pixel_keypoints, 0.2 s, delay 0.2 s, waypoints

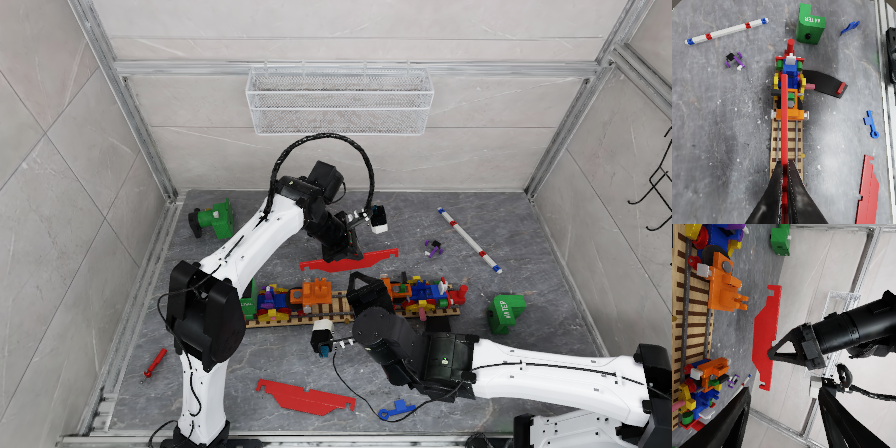R 45 125 710, -30 -47 83, -26 -80 -55, 64. L 47 66 830, 59 50 63, 10 73 -68, 6. Camera 888, 1 -64 -77

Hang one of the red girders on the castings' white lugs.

R550668500529624502518573498 L490515558519556563518546555
